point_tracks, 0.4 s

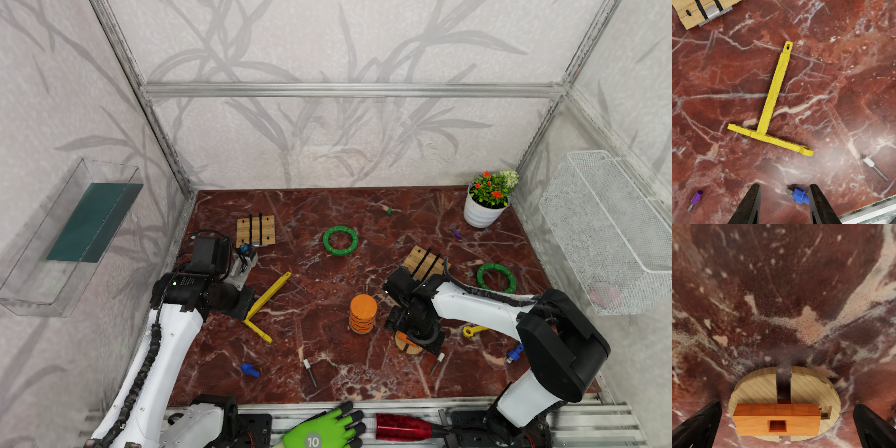R 193 295 880, 0 63 78, 87 39 -31, 93. L -206 168 769, 14 26 96, 94 26 -21, 33. Camera 885, 1 -63 -78
0: (420.3, 319.9, 0.787)
1: (391.1, 328.4, 0.898)
2: (432.2, 350.2, 0.863)
10: (219.0, 295.8, 0.655)
11: (254.4, 302.7, 0.764)
12: (233.4, 295.3, 0.775)

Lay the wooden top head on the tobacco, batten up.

0: (420.2, 320.2, 0.788)
1: (391.7, 329.1, 0.898)
2: (431.5, 350.1, 0.864)
10: (219.0, 295.6, 0.655)
11: (254.6, 302.6, 0.764)
12: (233.3, 295.2, 0.775)
